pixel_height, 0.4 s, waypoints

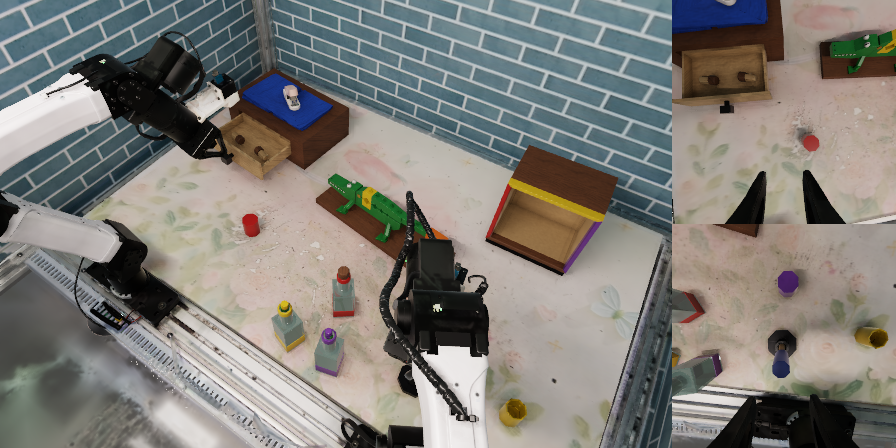R 128 651 277, 13 95 27, 90 0 -44, 43. L -229 604 662, 36 86 37, 71 0 -71, 30. Camera 817, 0 78 62, 100 0 0

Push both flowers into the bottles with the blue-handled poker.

R424348145504532500499 L216147213500500500501
